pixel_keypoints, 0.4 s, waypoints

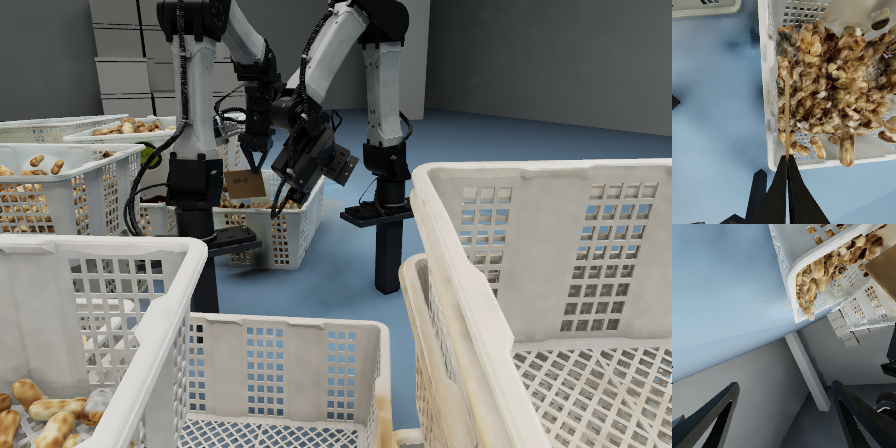R -27 -131 1008, 3 16 99, -88 -47 10, 94. L -192 -133 1080, -13 88 45, 10 -44 89, 2. Camera 486, 0 -95 -32

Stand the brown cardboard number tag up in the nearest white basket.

R485387500511431500465394500 L420345504414414506412417513
